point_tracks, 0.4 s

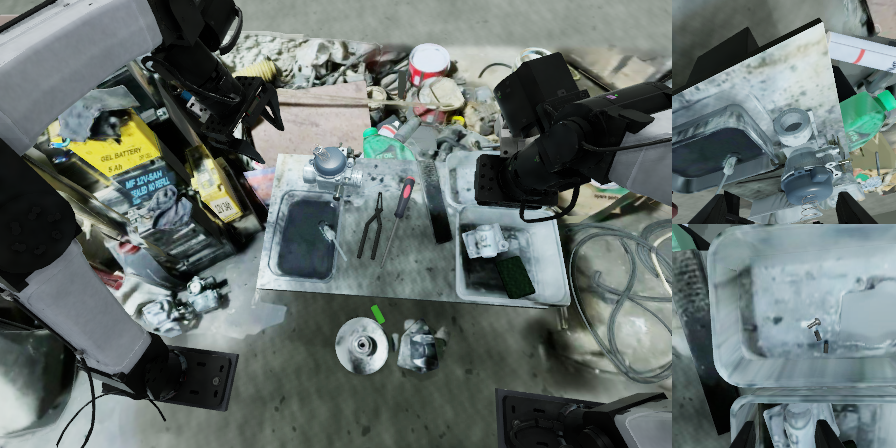R 248 -46 518, 7 15 99, 99 10 -9, 35. L -113 -136 535, 44 41 80, 45 -87 20, 65. Camera 562, -7 -39 -92
0: (531.0, 171.9, 0.399)
1: (473.8, 193.3, 0.520)
2: (509.6, 196.5, 0.515)
10: (214.3, 87.1, 0.439)
11: (280.2, 120.9, 0.544)
12: (255.0, 162.9, 0.527)

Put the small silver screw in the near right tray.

0: (535.9, 131.6, 0.434)
1: (488.3, 173.6, 0.549)
2: (512.0, 181.8, 0.540)
10: (214.2, 87.0, 0.439)
11: (280.3, 120.8, 0.544)
12: (254.8, 163.0, 0.527)
